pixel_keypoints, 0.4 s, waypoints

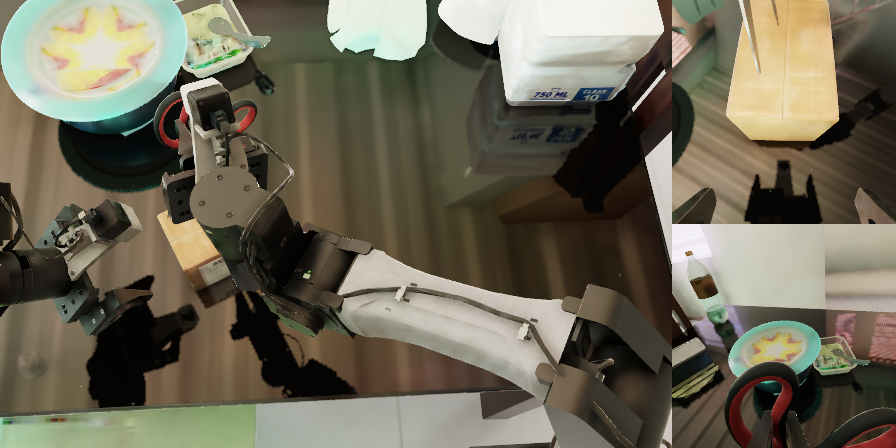R -155 -98 676, -48 -73 48, 87 -33 36, 9. L -257 50 793, 58 -5 81, 52 79 -32, 92. Camera 858, 4 -39 -92

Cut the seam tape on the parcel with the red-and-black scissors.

R396486517344368519361360514 L198577501312619499272504502
